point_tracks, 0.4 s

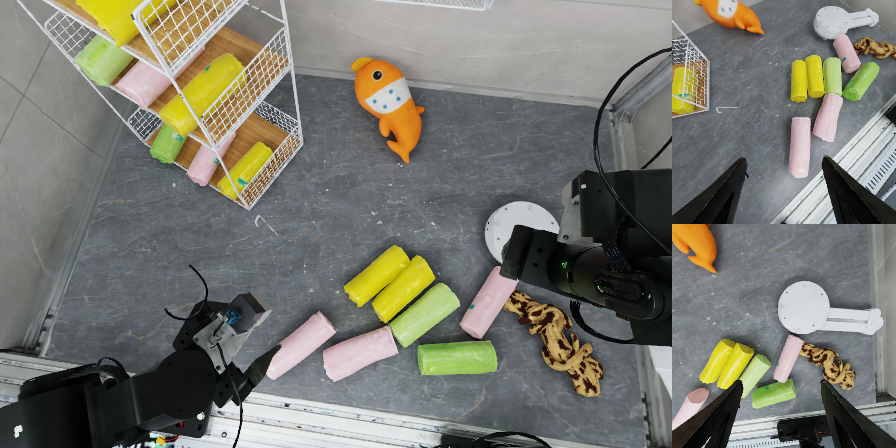R 283 51 510, 10 -1 99, 95 29 -9, 79. L -114 149 509, 51 -20 84, 68 69 -25, 74. Camera 723, 0 -32 -95
0: (588.1, 271.8, 0.390)
1: (502.5, 249.7, 0.514)
2: (573.4, 270.8, 0.505)
10: (180.5, 377.9, 0.408)
11: (276.2, 356.4, 0.497)
12: (234.2, 305.6, 0.521)

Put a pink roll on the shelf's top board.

0: (588.2, 271.8, 0.390)
1: (502.4, 249.6, 0.514)
2: (573.6, 270.8, 0.505)
10: (213.7, 408.3, 0.475)
11: (294.7, 388.5, 0.560)
12: (258.2, 340.1, 0.587)
